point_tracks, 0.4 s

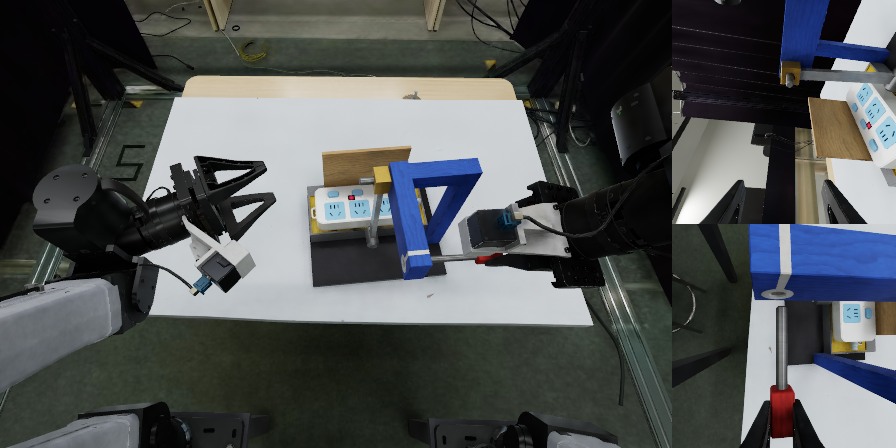R 186 35 405, -44 31 84, -6 -95 31, 17. L -95 -49 438, 90 -38 20, 4 55 84, 57. Camera 574, -1 -46 -89
0: (608.0, 222.1, 0.304)
1: (498.0, 269.4, 0.399)
2: (491.7, 239.0, 0.411)
10: (166.4, 221.0, 0.414)
11: (267.6, 203.6, 0.471)
12: (253.8, 164.3, 0.406)

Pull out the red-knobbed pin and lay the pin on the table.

0: (631.2, 234.8, 0.328)
1: (522.3, 269.2, 0.428)
2: (519.8, 253.3, 0.435)
10: (166.3, 221.0, 0.414)
11: (267.6, 203.7, 0.471)
12: (253.7, 164.0, 0.406)
